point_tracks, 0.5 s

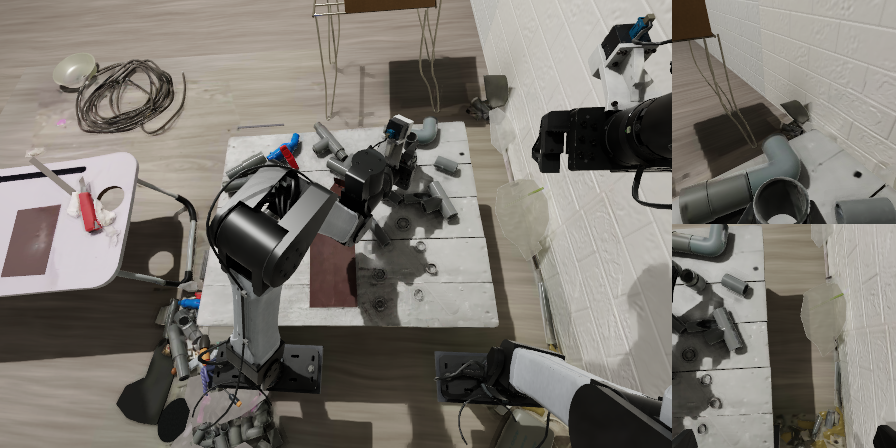R 310 -94 436, 11 -6 99, 99 1 -11, 95. L 153 -169 716, 58 -70 42, 82 49 -31, 25. Camera 700, -11 -40 -91
0: (654.7, 131.0, 0.317)
1: (531.0, 151.2, 0.442)
2: (627.3, 149.9, 0.429)
10: (378.8, 180.3, 0.665)
11: (418.3, 147.9, 0.709)
12: (399.3, 139.0, 0.723)

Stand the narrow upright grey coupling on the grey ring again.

0: (654.6, 131.0, 0.317)
1: (530.9, 151.2, 0.442)
2: (627.2, 149.8, 0.429)
10: (380.3, 183.9, 0.685)
11: (417.8, 152.7, 0.731)
12: (400.6, 144.5, 0.744)
